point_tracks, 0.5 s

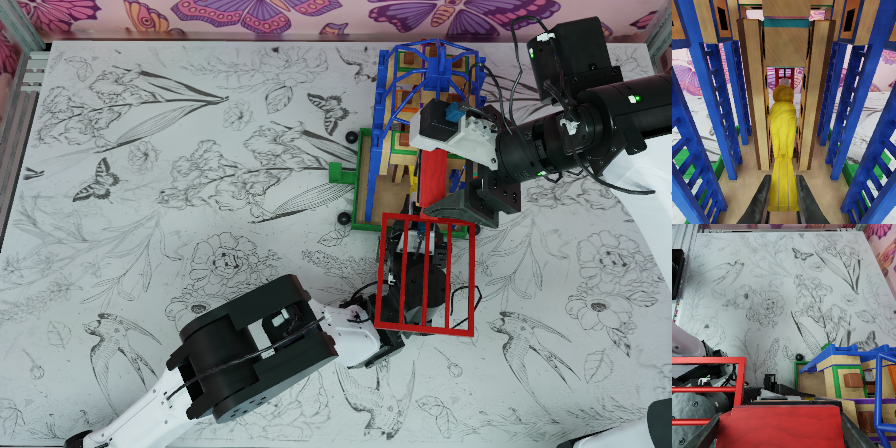R 113 -51 668, -71 19 68, 10 -92 37, 76. L 116 -31 868, 9 -88 46, 100 8 -4, 18. Camera 866, 0 -40 -92
0: (534.2, 149.6, 0.587)
1: (433.9, 217.8, 0.651)
2: (437.1, 142.3, 0.686)
10: (411.9, 278.4, 0.813)
11: (427.7, 204.3, 0.867)
12: (401.7, 202.2, 0.869)

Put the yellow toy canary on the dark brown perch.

0: (534.2, 149.5, 0.587)
1: (434.0, 215.8, 0.652)
2: (437.0, 143.8, 0.685)
10: (411.8, 273.8, 0.817)
11: (422.0, 200.0, 0.872)
12: (408.5, 198.8, 0.873)
